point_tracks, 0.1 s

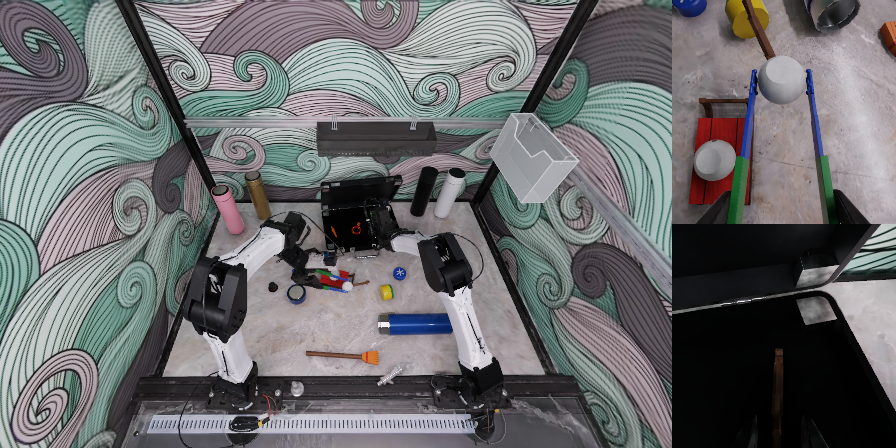R 186 -6 1117, 11 -26 96, 99 7 -10, 27. L -46 169 846, 60 62 51, -22 74 -63, 56. Camera 876, -1 -65 -76
0: (382.8, 230.9, 1.002)
1: (375.4, 222.3, 1.119)
2: (386.9, 223.0, 1.115)
10: (295.3, 256.8, 0.784)
11: (318.1, 289.1, 0.822)
12: (324.3, 267.9, 0.870)

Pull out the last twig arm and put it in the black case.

0: (386.1, 228.8, 0.951)
1: (374.3, 219.7, 1.066)
2: (386.5, 219.3, 1.066)
10: (295.3, 256.9, 0.784)
11: (318.5, 287.7, 0.825)
12: (323.9, 269.3, 0.867)
